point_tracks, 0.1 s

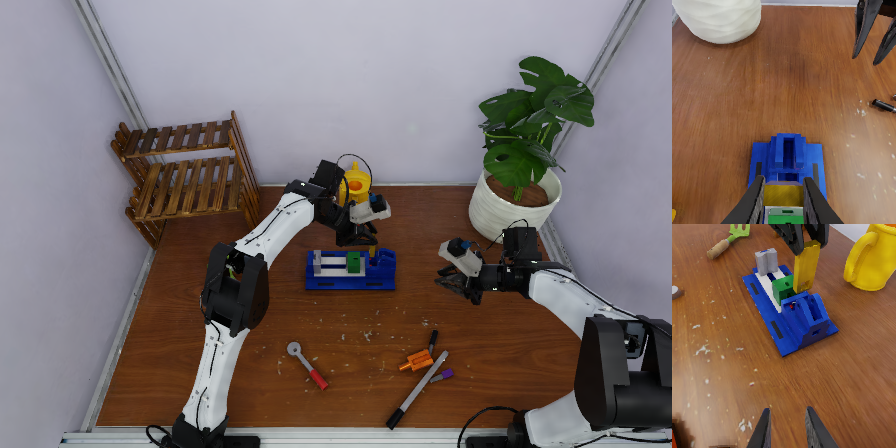R 242 123 864, -75 9 66, 41 -71 57, 25. L 89 31 916, 78 40 48, -2 78 -63, 28. Camera 882, -1 -63 -78
0: (495.1, 277.8, 0.786)
1: (438.9, 285.4, 0.852)
2: (443.8, 270.0, 0.877)
10: (333.8, 216.3, 0.859)
11: (373.0, 244.6, 0.901)
12: (372.1, 229.0, 0.931)

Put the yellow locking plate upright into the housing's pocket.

0: (495.1, 277.8, 0.786)
1: (438.8, 285.5, 0.852)
2: (443.8, 270.0, 0.877)
10: (334.8, 218.3, 0.862)
11: (373.5, 241.8, 0.913)
12: (373.2, 235.3, 0.926)
